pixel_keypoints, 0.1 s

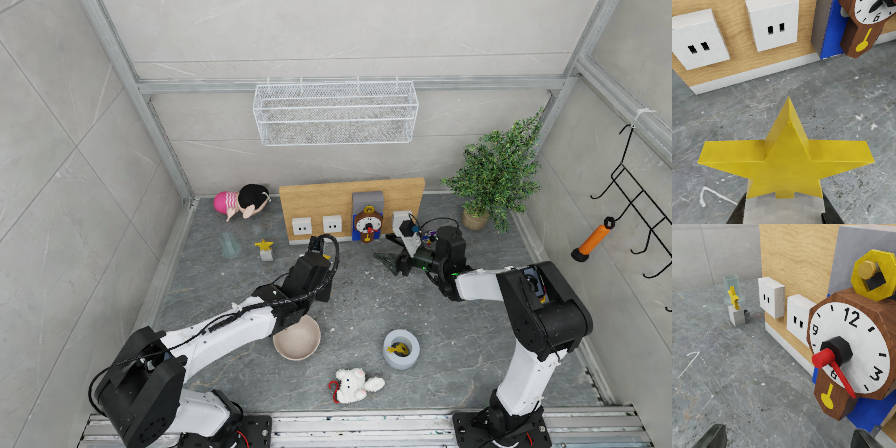R 129 61 918, -84 -24 49, 51 -66 55, 66. L -46 124 860, 18 -19 97, 97 20 -14, 34. Camera 879, -1 -65 -76

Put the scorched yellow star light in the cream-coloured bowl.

R590553500541549503553519498 L447641458473641460458629466
